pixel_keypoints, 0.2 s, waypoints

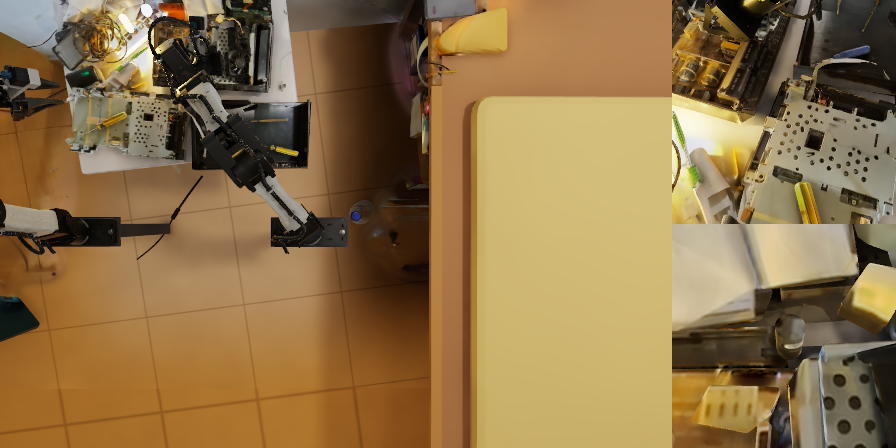R -333 -469 1250, 7 -75 66, 100 9 0, 27. L -623 -290 1059, 78 -17 60, 22 98 -1, 34. Camera 1300, 1 0 -100

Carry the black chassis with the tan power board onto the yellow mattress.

R360265479367224476375226476 L157306499223322499219291499
